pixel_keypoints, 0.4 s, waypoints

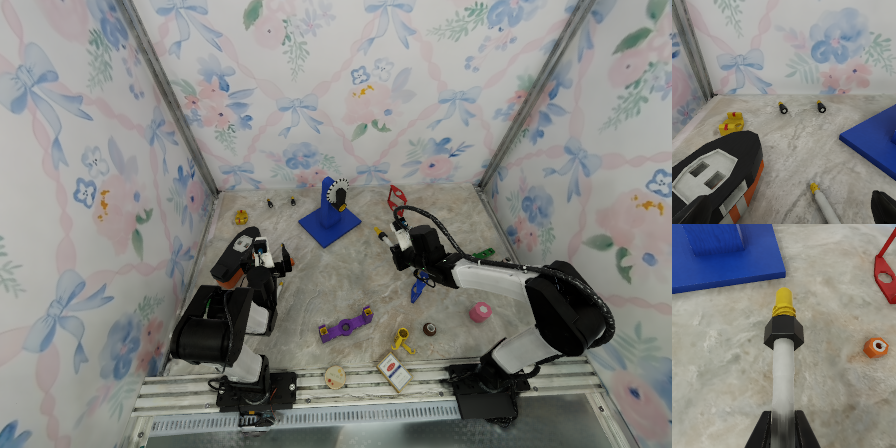R 192 80 905, -34 -14 93, 89 -38 27, 13. L -213 80 864, -16 -68 72, 99 -11 12, 93. Camera 859, 1 -62 -78

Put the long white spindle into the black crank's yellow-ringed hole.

R572537481542525472547520471 L431586500
